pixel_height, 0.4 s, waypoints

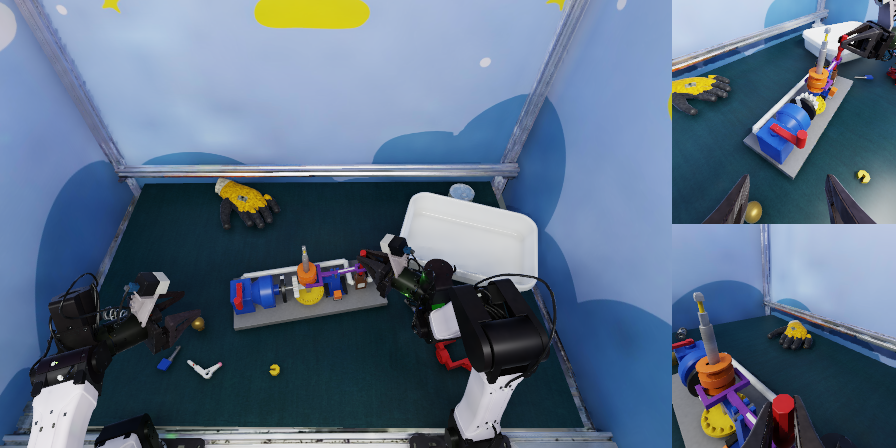R 65 731 504, -81 0 58, 58 0 81, 13. L -297 686 356, 64 39 66, 71 0 -70, 55. Camera 883, 0 77 64, 100 0 0

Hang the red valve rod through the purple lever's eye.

R364260136497500500487 L186306196499501500499
